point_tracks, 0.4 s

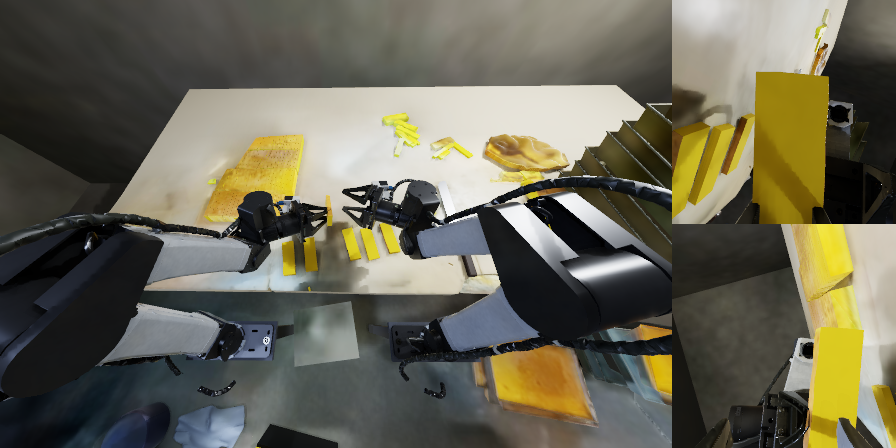R 29 -63 514, -91 -30 29, 2 66 75, 60. L -28 -27 530, 86 -27 44, 9 -76 -64, 28. Camera 571, -1 -46 -89
0: (390.2, 213.5, 0.479)
1: (347.1, 189.2, 0.484)
2: (346.4, 211.4, 0.544)
10: (284.3, 226.1, 0.477)
11: (326.5, 207.6, 0.514)
12: (325.5, 221.1, 0.545)

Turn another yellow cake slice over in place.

0: (375.6, 209.6, 0.494)
1: (333.3, 187.0, 0.498)
2: (334.1, 209.3, 0.556)
10: (282.9, 223.3, 0.463)
11: (326.6, 202.0, 0.484)
12: (327.4, 213.7, 0.514)
